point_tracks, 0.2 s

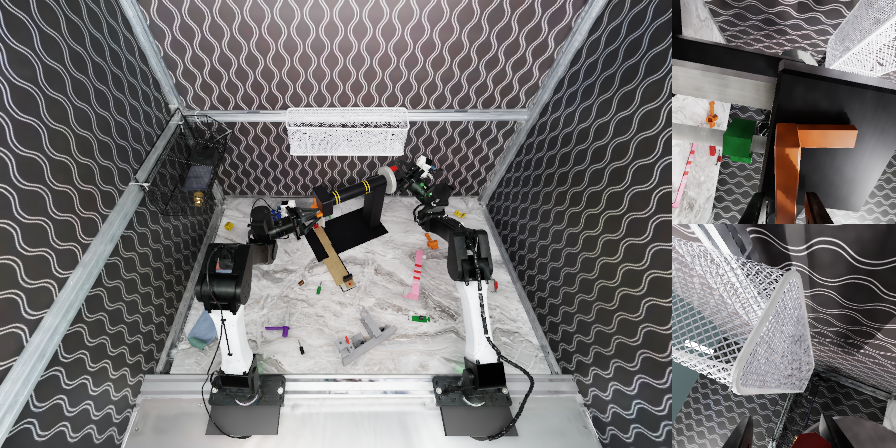R 206 -204 971, -70 -72 7, -19 28 94, 40. L -65 -31 919, 89 -36 28, -9 -75 -66, 25. Camera 900, 0 -63 -78
0: (419.9, 189.6, 0.963)
1: (398.7, 160.9, 0.943)
2: (391.9, 169.2, 0.999)
10: (281.7, 227.7, 0.885)
11: (315.1, 209.2, 0.905)
12: (317.0, 219.7, 0.934)

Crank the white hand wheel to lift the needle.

0: (419.9, 190.8, 0.969)
1: (396.9, 163.8, 0.954)
2: (390.8, 172.4, 1.009)
10: (281.7, 227.7, 0.886)
11: (315.1, 209.2, 0.905)
12: (317.0, 219.7, 0.934)
